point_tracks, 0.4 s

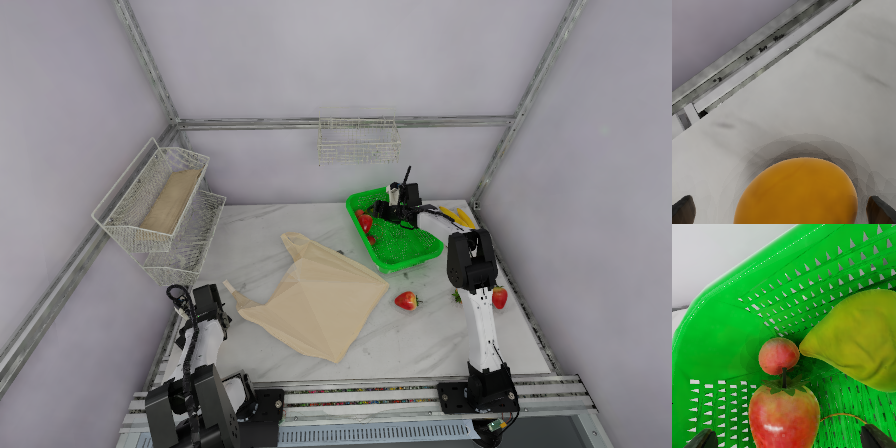R 160 -44 1067, -53 -4 85, 82 23 52, 76. L -398 321 800, -57 42 71, 51 -50 70, 91. Camera 860, 0 -66 -75
0: (399.0, 212.8, 0.966)
1: (367.5, 209.5, 1.042)
2: (385.7, 215.7, 1.092)
10: (210.2, 327.0, 0.715)
11: (216.0, 319.0, 0.839)
12: (183.4, 348.7, 0.761)

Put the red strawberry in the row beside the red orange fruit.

0: (388.1, 218.6, 1.002)
1: (358.6, 215.2, 1.079)
2: (376.5, 221.1, 1.128)
10: (210.0, 317.0, 0.668)
11: (216.2, 309.7, 0.793)
12: (181.7, 341.1, 0.714)
